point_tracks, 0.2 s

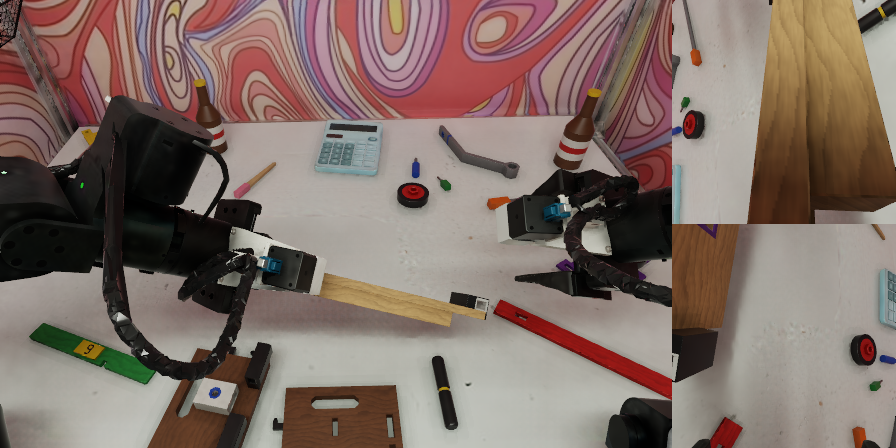R 197 21 458, -54 17 82, 2 -98 22, 65. L -44 49 463, 73 26 63, -23 96 -13, 8. Camera 495, -3 -74 -68
0: (658.3, 224.6, 0.359)
1: (529.1, 285.5, 0.448)
2: (523.2, 204.3, 0.467)
10: (186.2, 244.1, 0.387)
11: (291.1, 283.3, 0.461)
12: (297.6, 257.2, 0.464)

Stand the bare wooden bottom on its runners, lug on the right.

0: (652.5, 214.7, 0.358)
1: (528.2, 284.6, 0.445)
2: (519.4, 203.4, 0.469)
10: (179.2, 253.8, 0.388)
11: (286.3, 264.6, 0.472)
12: (290.3, 246.8, 0.469)
